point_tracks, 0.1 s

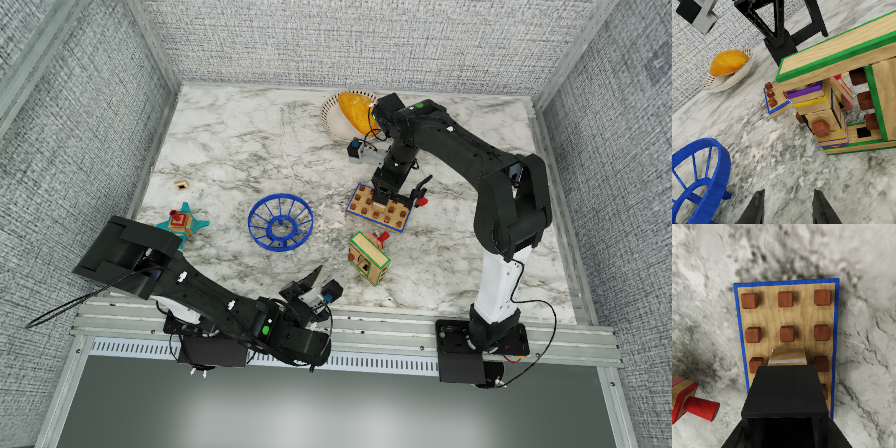R 117 -91 895, -16 42 89, 45 -77 45, 41. L -27 110 802, 46 -63 62, 70 69 19, 27. Camera 865, 0 -46 -89
0: (400.0, 157.4, 0.788)
1: (379.4, 195.6, 0.881)
2: (389.2, 177.3, 0.909)
10: (294.3, 318.6, 0.727)
11: (331.1, 282.0, 0.806)
12: (315.7, 267.5, 0.797)

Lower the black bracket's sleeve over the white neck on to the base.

0: (399.0, 160.8, 0.799)
1: (382.3, 192.2, 0.902)
2: (385.4, 186.2, 0.911)
10: (294.3, 318.5, 0.727)
11: (331.1, 282.0, 0.806)
12: (315.7, 267.5, 0.797)
